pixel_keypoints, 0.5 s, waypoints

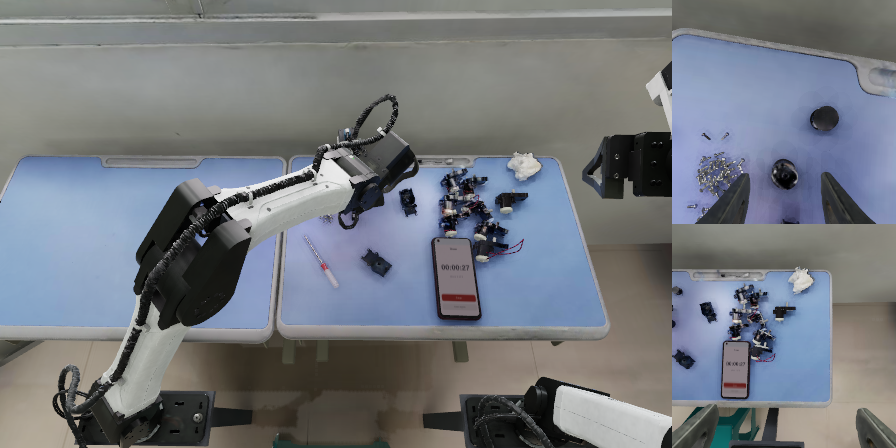R 364 -61 479, 2 -2 100, 100 2 -2, 94. L 29 -66 783, -6 -9 99, 99 -15 4, 49. Camera 703, 0 -45 -89

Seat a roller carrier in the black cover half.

L521464525527456522497462519
